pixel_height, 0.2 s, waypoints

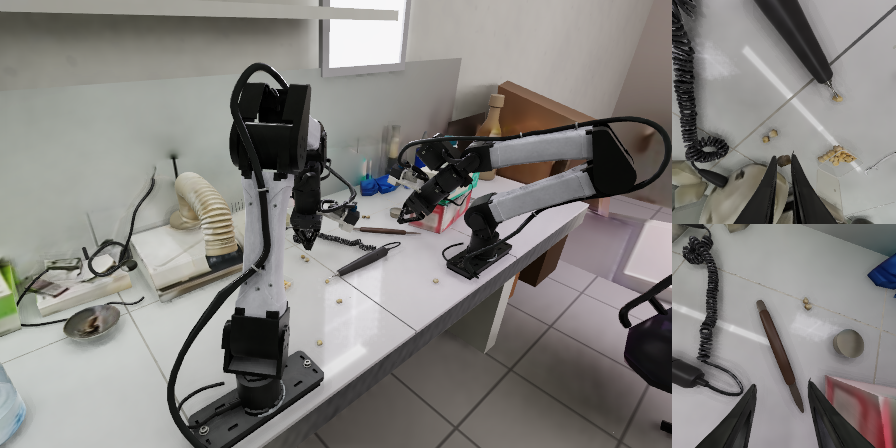R 192 452 888, -52 78 33, 47 -6 88, 49. L -55 456 744, 1 100 1, -5 1 -100, 13. Camera 519, 1 48 88, 100 -2 0

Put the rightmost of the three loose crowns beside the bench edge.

R405215067500501501499 L322253072500469501487
